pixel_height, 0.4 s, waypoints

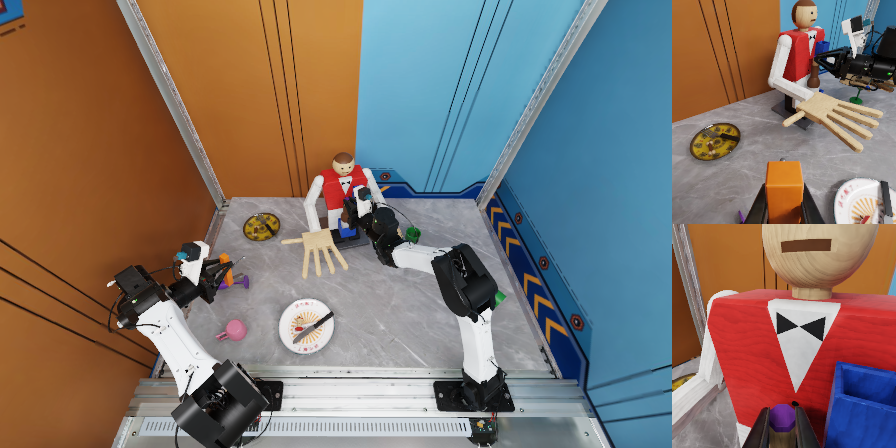R 36 659 655, -55 -3 84, 84 0 55, 17. L -285 597 373, 55 24 80, 82 0 -57, 18. Camera 885, -1 77 64, 100 1 0

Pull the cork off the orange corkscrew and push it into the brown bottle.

R349203218500500500483 L225264287500500500482
